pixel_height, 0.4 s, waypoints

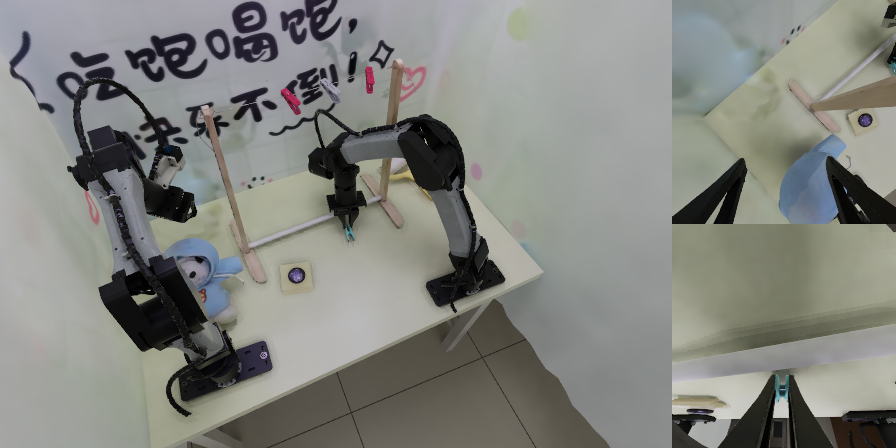R 32 858 617, 6 97 -26, 99 -1 17, 15. L -349 638 502, 9 90 42, 97 2 -25, 79. Camera 878, 0 81 58, 100 0 0

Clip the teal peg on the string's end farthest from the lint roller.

R347220036502499502494 L176208240500500500501
